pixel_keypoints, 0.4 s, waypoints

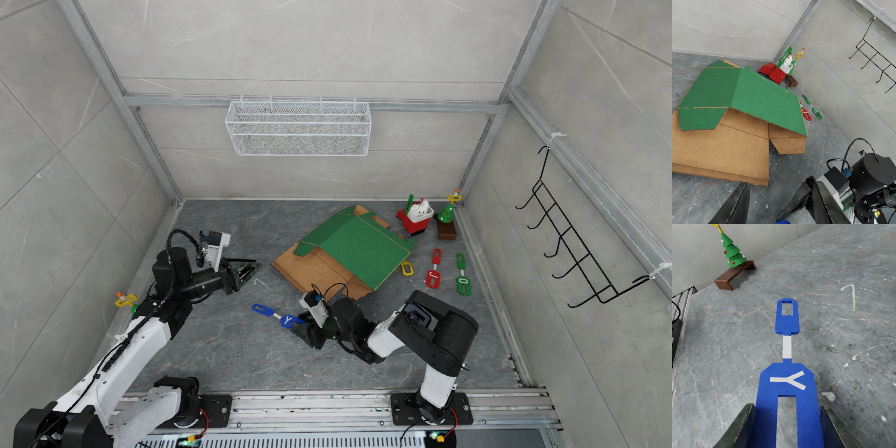R -108 282 831, -90 3 43, 37 -44 82, 43. L -209 105 748, 82 -26 51, 55 12 -83, 45. Camera 876, 2 -65 -76

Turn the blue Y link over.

R498662506459670525463649495 L370586508422563525413557512
